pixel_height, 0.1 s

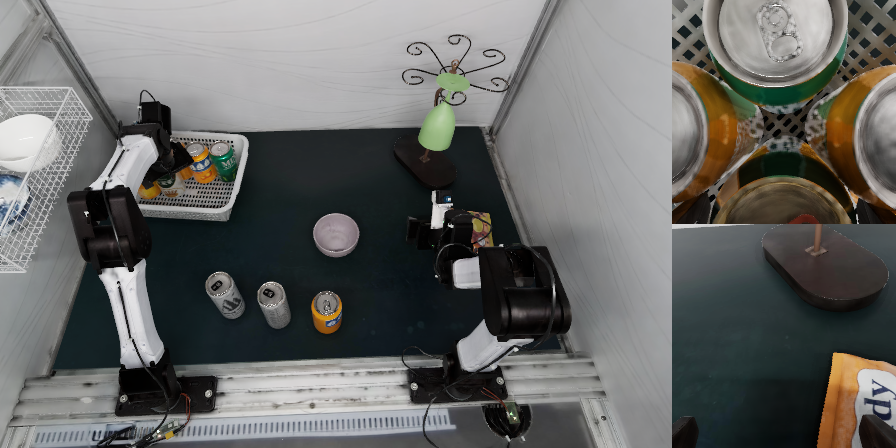R 236 832 544, -11 49 86, 99 8 8, 89. L -452 798 674, -32 87 36, 76 1 65, 85. Camera 892, 0 84 54, 100 0 0

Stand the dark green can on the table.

R428220060500500500500 L165172093500500500497
